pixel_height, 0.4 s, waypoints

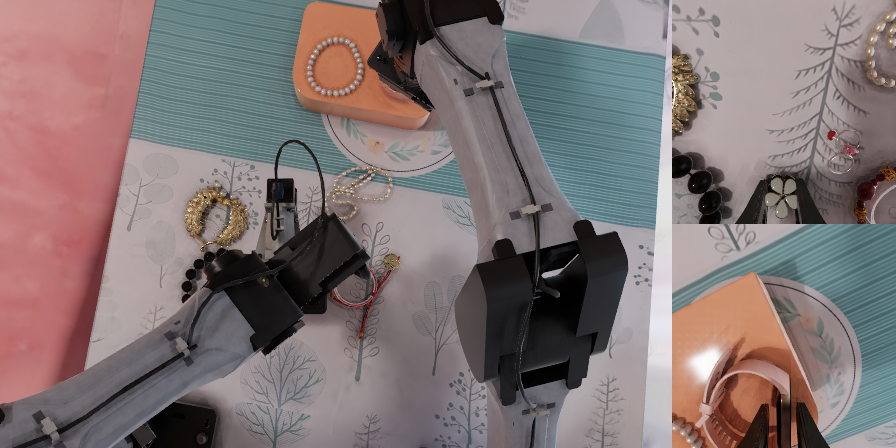R 103 684 272, 14 98 16, 82 -2 -57, 21. L -61 737 48, 0 98 22, 100 0 0, 20. Camera 751, 0 99 15, 100 0 0

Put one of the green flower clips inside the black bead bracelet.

R428065124512500503501 L283271044504500492493
